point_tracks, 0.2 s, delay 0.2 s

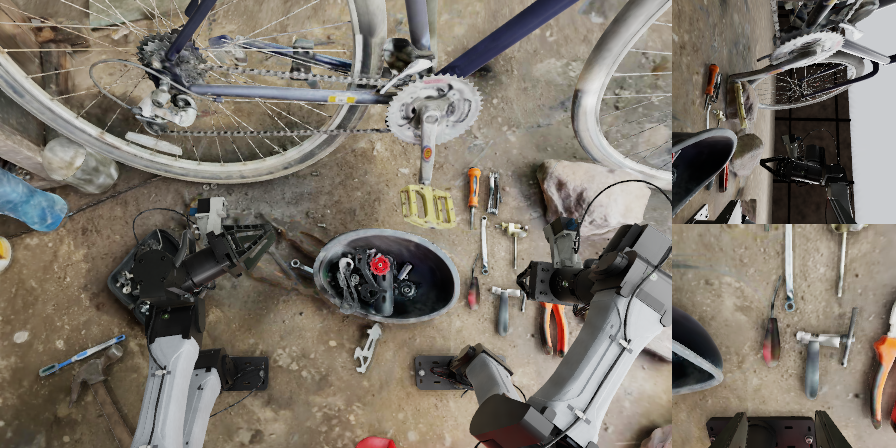R 367 108 724, -12 9 99, 98 15 11, 40. L -121 18 682, 87 -46 16, 0 -33 -94, 48. Camera 910, 1 -31 -95
0: (579.6, 286.0, 0.605)
1: (516.9, 279.4, 0.721)
2: (546.7, 283.8, 0.727)
10: (204.3, 266.8, 0.662)
11: (263.9, 227.8, 0.650)
12: (270.4, 239.8, 0.714)

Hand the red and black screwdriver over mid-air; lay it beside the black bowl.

0: (577.5, 286.4, 0.610)
1: (515.2, 280.2, 0.725)
2: (545.2, 284.5, 0.731)
10: (204.4, 266.8, 0.662)
11: (263.8, 227.7, 0.649)
12: (270.5, 239.9, 0.715)
